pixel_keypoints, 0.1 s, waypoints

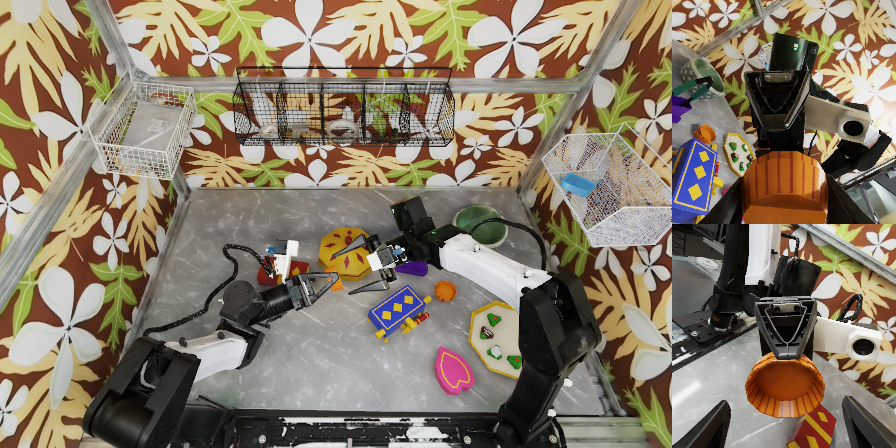R 21 103 746, -92 38 -10, -39 -91 14, 77. L -8 112 737, 93 -36 9, 3 -15 -99, 55. Camera 888, 0 -63 -78

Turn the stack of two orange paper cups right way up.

R564541492520607495501538494 L442613500497581505496581497
